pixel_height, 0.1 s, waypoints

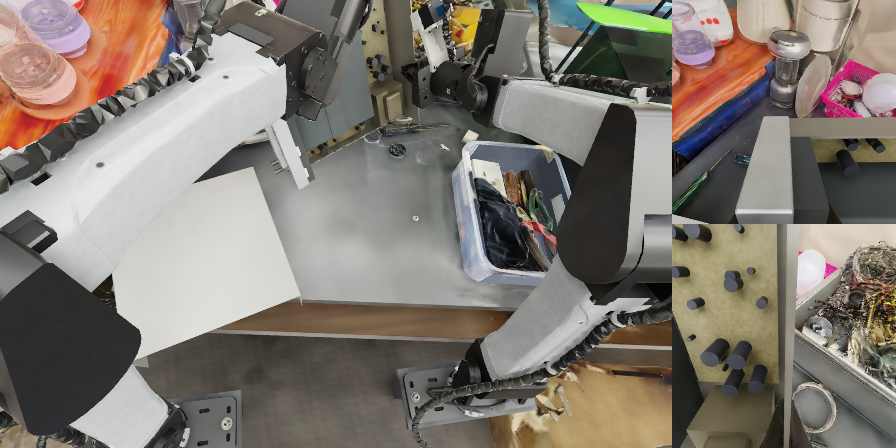R 157 410 524, -49 44 75, 82 -8 57, 3. L -94 315 415, -48 46 75, 82 -6 56, 37. Camera 585, 5 89 44, 100 -6 0

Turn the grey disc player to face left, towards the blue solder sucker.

R397063181518509513497 L242038291518508515463
